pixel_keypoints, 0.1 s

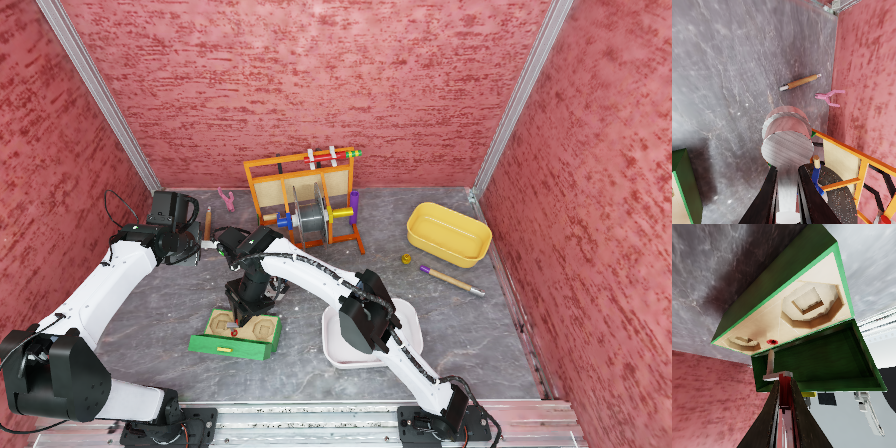R -222 225 790, -38 83 42, 70 55 -45, 11. L -355 50 852, -10 8 99, 5 -100 8, 18. Camera 883, 0 -63 -77

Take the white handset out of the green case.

R420587504404640501408649507 L343528500361523499359537501
